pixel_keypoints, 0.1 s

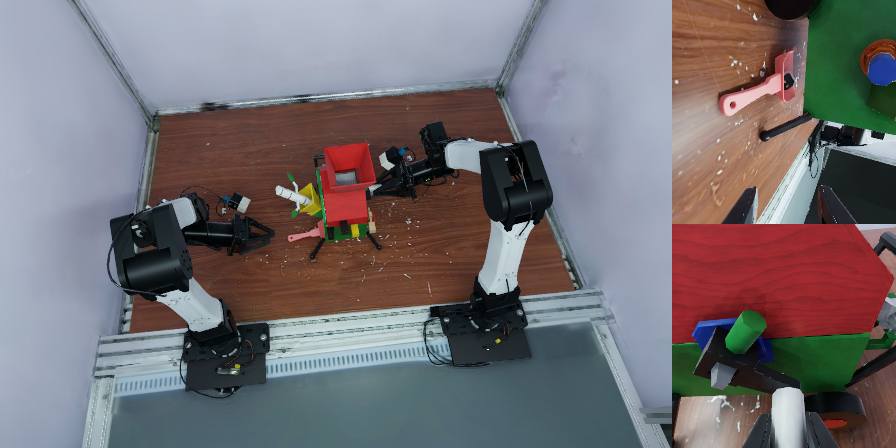R 107 -93 994, -91 31 26, -13 -83 54, 18. L -170 33 947, 91 8 42, 40 -48 -78, 34. Camera 936, -2 -46 -89

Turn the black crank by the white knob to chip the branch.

R588411468542441471540427466 L381515500434511497429528503
